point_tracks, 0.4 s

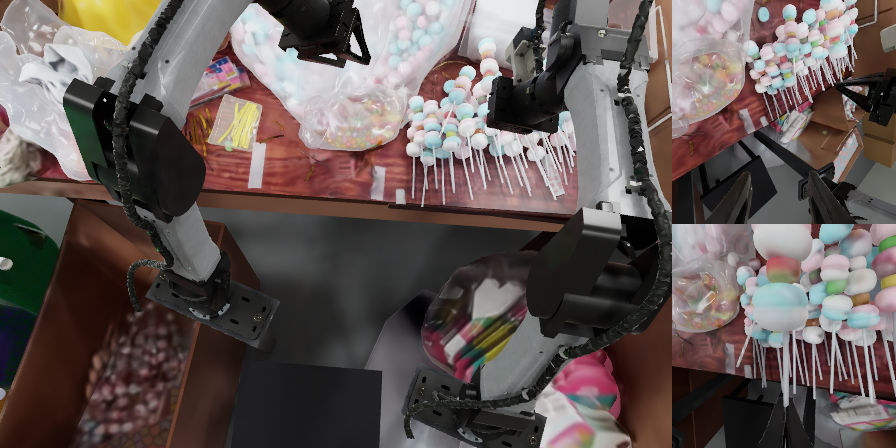R 245 -159 746, -22 7 97, 97 14 21, 3. L 22 -230 667, 59 29 75, 75 13 -64, 41. Camera 814, 0 -34 -94
0: (543.0, 96.8, 0.629)
1: (487.1, 120.5, 0.743)
2: (500.3, 123.1, 0.748)
10: (294.7, 3.8, 0.577)
11: (369.0, 56.3, 0.647)
12: (335.2, 60.4, 0.686)

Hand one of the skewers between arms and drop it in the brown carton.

0: (536.4, 100.6, 0.610)
1: (469.9, 107.9, 0.716)
2: (480.4, 112.7, 0.724)
10: (335.2, 10.8, 0.609)
11: (413.5, 57.0, 0.655)
12: (382.7, 68.7, 0.702)
